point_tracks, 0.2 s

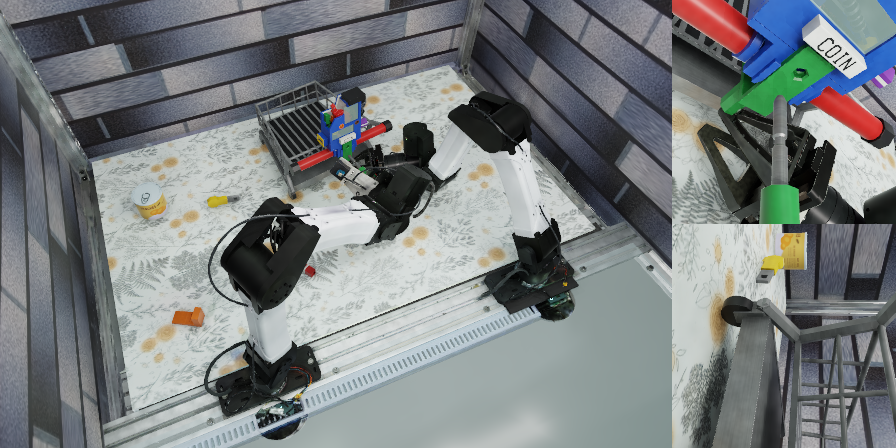R 27 -127 1195, -99 15 3, -11 -60 -79, 38. L 70 -100 1045, -20 -51 84, 61 -74 -30, 14. Camera 955, 0 -59 -81
0: (395.6, 165.2, 1.191)
1: (348.3, 180.4, 1.218)
2: (346.0, 164.2, 1.172)
10: (384.2, 204.0, 0.944)
11: (373.6, 171.5, 1.039)
12: (363.5, 183.8, 1.050)

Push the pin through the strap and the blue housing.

0: (395.6, 165.1, 1.191)
1: (348.2, 180.5, 1.218)
2: (346.0, 164.0, 1.172)
10: (384.4, 198.1, 0.947)
11: (374.7, 166.0, 1.042)
12: (366.4, 176.6, 1.052)
